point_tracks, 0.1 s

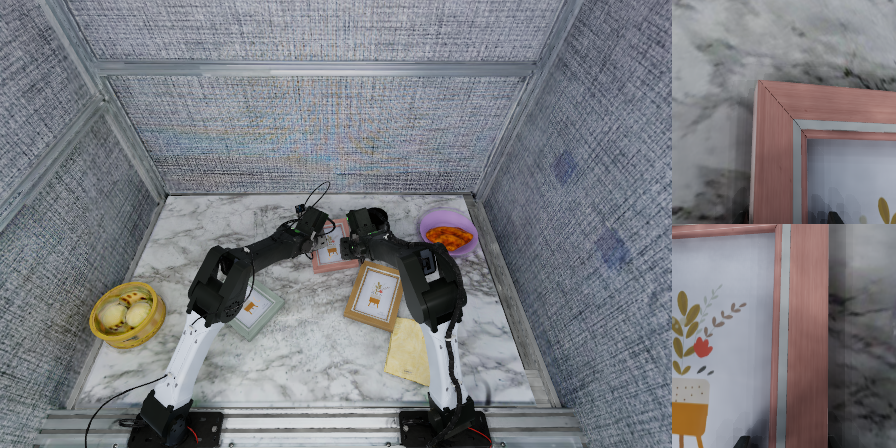R 45 81 1062, -23 14 96, 97 -5 24, 36. L -76 52 1089, 7 1 100, 96 -29 -6, 36. Camera 890, 0 -64 -77
0: (361.4, 246.7, 0.946)
1: (341.7, 249.9, 1.055)
2: (358.3, 248.7, 1.068)
10: (307.4, 241.3, 0.969)
11: (321.0, 237.2, 1.088)
12: (304.8, 242.1, 1.091)

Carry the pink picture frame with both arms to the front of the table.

0: (361.7, 247.3, 0.946)
1: (344.5, 251.2, 1.057)
2: (357.0, 250.3, 1.067)
10: (307.3, 242.6, 0.970)
11: (318.6, 239.8, 1.089)
12: (306.3, 243.4, 1.091)
